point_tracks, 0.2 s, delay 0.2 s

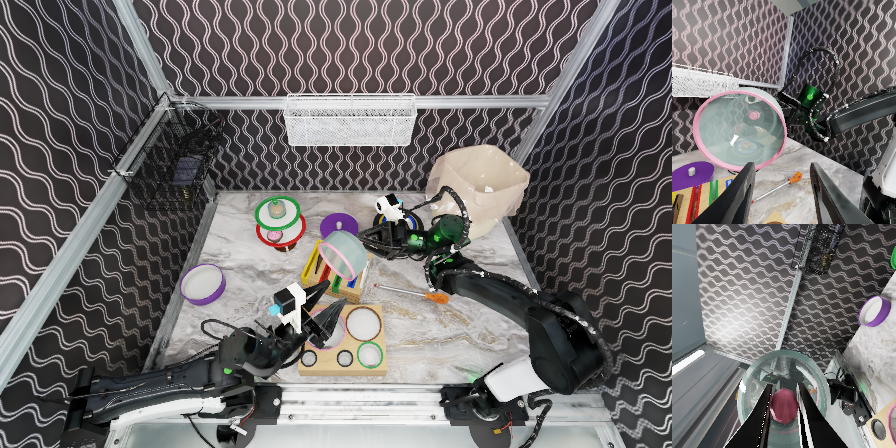R 54 32 664, -99 -7 -13, -15 41 90, 21. L -6 140 597, 72 -64 25, 63 47 -61, 48. Camera 870, -1 -63 -77
0: (412.4, 241.9, 0.680)
1: (362.7, 234.9, 0.646)
2: (358.6, 241.7, 0.683)
10: (286.7, 338.9, 0.567)
11: (343.9, 305.3, 0.576)
12: (322.4, 284.0, 0.618)

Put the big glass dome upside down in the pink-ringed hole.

0: (414.4, 241.8, 0.673)
1: (363.7, 233.5, 0.648)
2: (361.4, 236.5, 0.667)
10: (290.2, 330.5, 0.560)
11: (347.2, 295.2, 0.565)
12: (324.7, 274.4, 0.608)
